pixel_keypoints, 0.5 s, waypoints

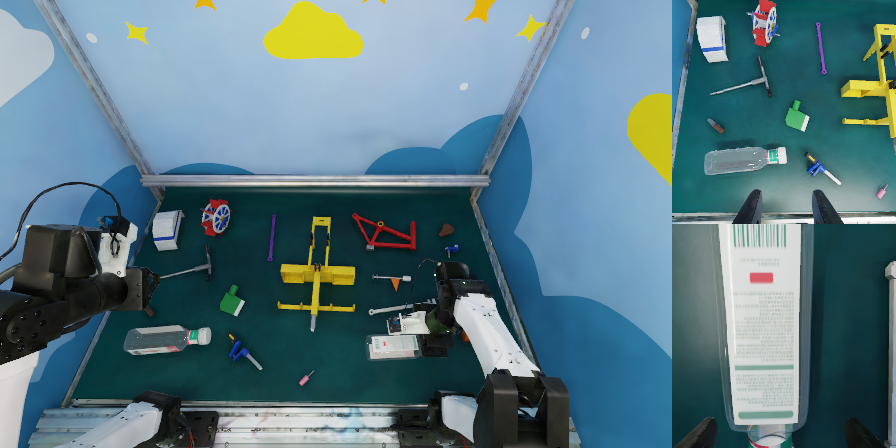R 208 282 807, -25 60 76, -4 -79 61, 78. L -344 101 581, 2 0 100, 100 -2 -2, 31. Camera 871, 0 -63 -78

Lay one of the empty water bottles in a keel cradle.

R606644499587705491578642500 L259604500322583500298583500
